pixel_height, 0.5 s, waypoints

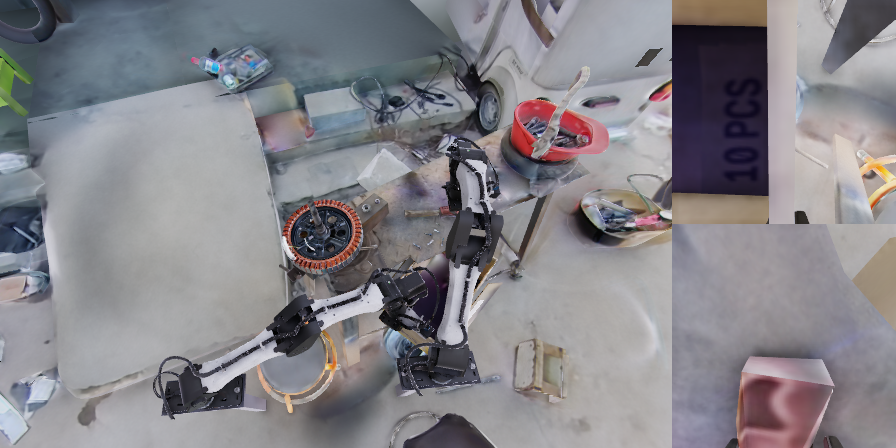R 376 896 593, 24 97 -1, -2 0 -100, 37. L 186 1029 265, 35 93 -15, -64 11 -76, 6. Camera 1529, -2 86 52, 100 2 0

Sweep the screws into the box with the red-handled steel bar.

R456203628502455466497 L404322500500500500494
